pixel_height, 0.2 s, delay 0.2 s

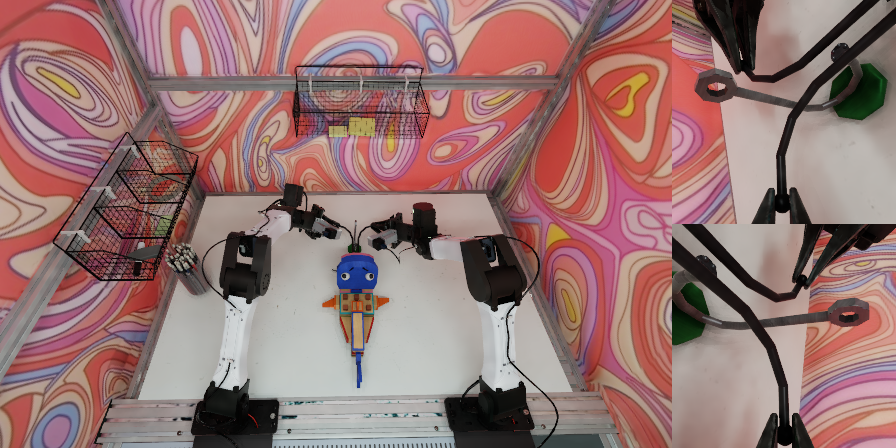R 131 819 653, -78 36 51, -14 -90 41, 10. L 1 821 658, 83 51 23, -30 76 -58, 10. Camera 891, 0 78 63, 100 0 0

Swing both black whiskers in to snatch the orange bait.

R374225069502499502494 L336225068499500498494
